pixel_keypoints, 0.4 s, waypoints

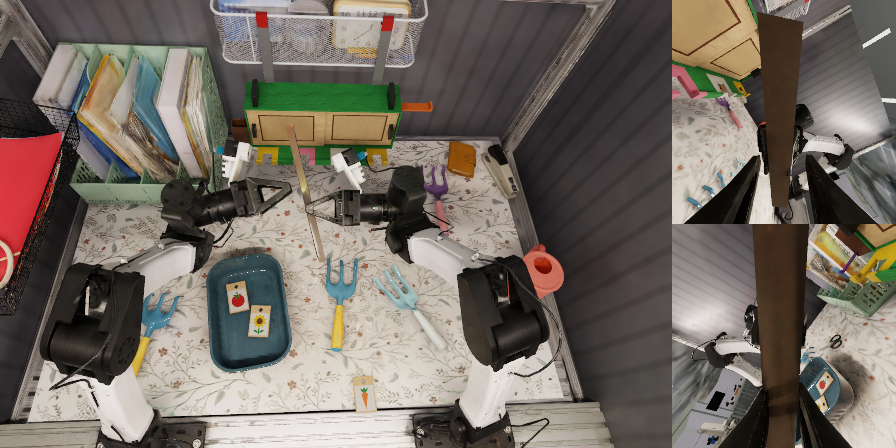R -46 -31 775, -100 1 -6, -6 -4 100, 25. L -101 -67 765, 96 -26 6, 7 1 -100, 49. Camera 908, 5 -46 -89

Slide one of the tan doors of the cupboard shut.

R537476498477475515477476482 L399465504460442498461445505
